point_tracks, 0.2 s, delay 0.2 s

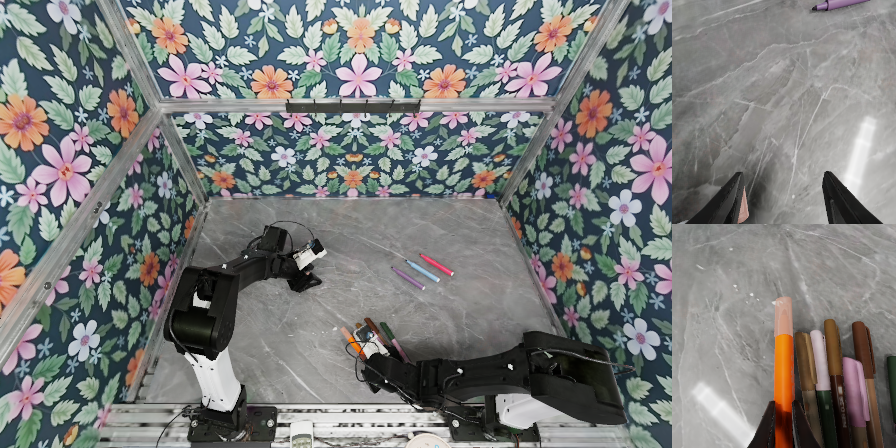R 77 346 831, -44 2 90, 79 -47 40, 14. L -67 152 958, 65 27 71, 44 64 -64, 56. Camera 903, -1 -64 -77
0: (393.1, 375.2, 0.724)
1: (360.3, 360.6, 0.825)
2: (370.1, 352.4, 0.838)
10: (283.2, 268.0, 0.872)
11: (318.9, 284.1, 0.934)
12: (309.1, 265.6, 0.982)

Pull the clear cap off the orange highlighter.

0: (402.5, 347.8, 0.712)
1: (367.8, 338.4, 0.810)
2: (372.6, 332.4, 0.819)
10: (283.6, 267.0, 0.869)
11: (319.7, 284.5, 0.927)
12: (310.5, 265.6, 0.977)
